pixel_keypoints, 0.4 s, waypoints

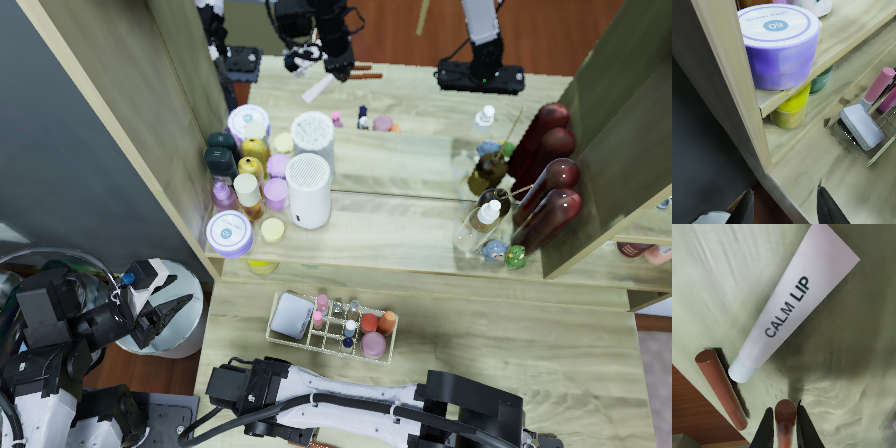R -39 310 796, 17 43 89, 29 -88 37, 13. L -254 106 774, 66 -32 68, 65 70 -30, 38. Camera 896, 1 -40 -92

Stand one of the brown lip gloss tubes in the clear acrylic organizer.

R472787413454762443460744432 L270650500354620499332576501
